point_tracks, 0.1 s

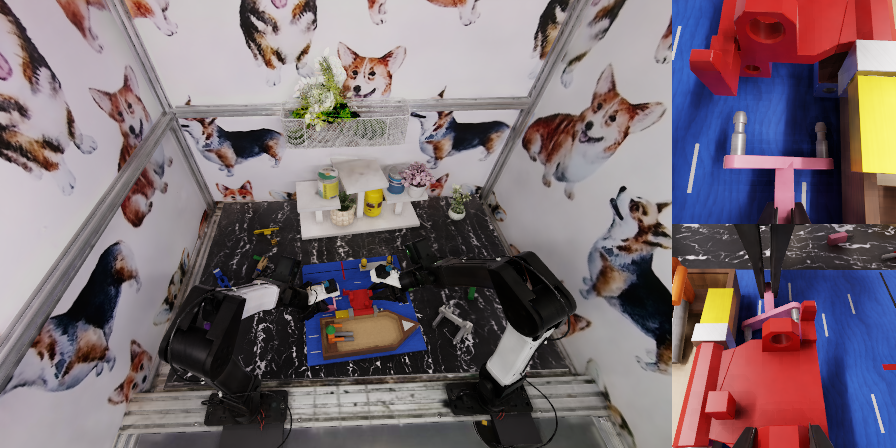R 112 207 866, -85 39 34, -10 -76 64, 24. L -34 253 876, 68 39 62, 18 73 -66, 8. Camera 863, -2 -66 -75
0: (410.8, 279.8, 0.825)
1: (374.5, 299.7, 0.853)
2: (371.9, 286.4, 0.880)
10: (294.5, 298.2, 0.801)
11: (325.5, 311.7, 0.866)
12: (324.0, 303.1, 0.885)

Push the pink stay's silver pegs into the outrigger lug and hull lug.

0: (410.8, 279.8, 0.825)
1: (373.8, 296.0, 0.860)
2: (372.6, 289.9, 0.873)
10: (296.9, 296.5, 0.802)
11: (328.7, 309.7, 0.865)
12: (328.0, 303.5, 0.878)
